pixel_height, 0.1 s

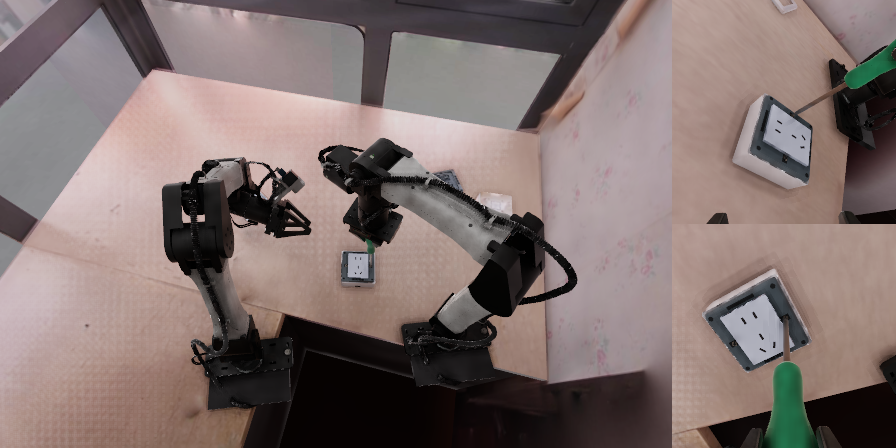R 60 680 333, 3 100 -5, 87 -5 -50, 25. L -90 738 398, 91 36 -19, 11 -66 -74, 50. Camera 865, -2 88 48, 100 2 0

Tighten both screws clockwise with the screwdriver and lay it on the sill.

R372241176501537496475 L306226127500500500499
